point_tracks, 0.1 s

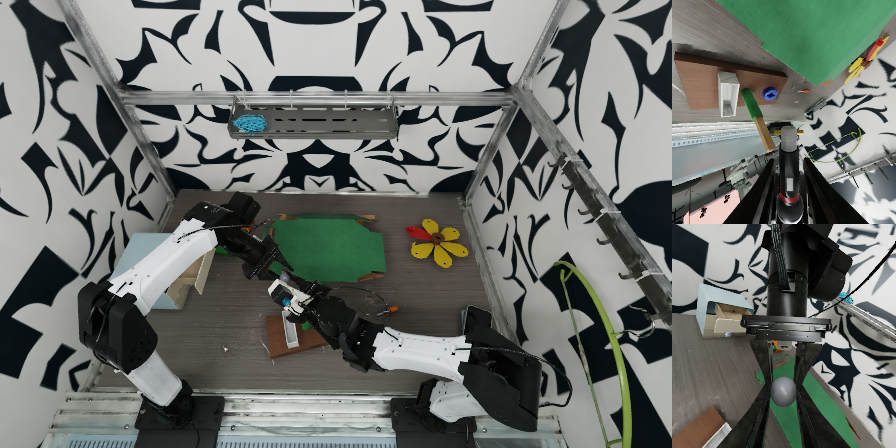R -113 131 738, -67 -52 53, 61 -79 0, 26. L -126 122 782, 66 57 49, 64 -76 2, 33. Camera 914, 1 -62 -78
0: (320.5, 314.9, 0.674)
1: (281.3, 288.0, 0.738)
2: (293.3, 272.4, 0.737)
10: (246.3, 247.5, 0.723)
11: (291.9, 265.2, 0.783)
12: (278.1, 281.5, 0.782)

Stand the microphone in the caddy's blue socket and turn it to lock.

0: (321.7, 315.7, 0.674)
1: (285.5, 284.5, 0.737)
2: (290.8, 277.7, 0.737)
10: (241.7, 245.0, 0.717)
11: (288.0, 262.8, 0.778)
12: (273.7, 279.6, 0.777)
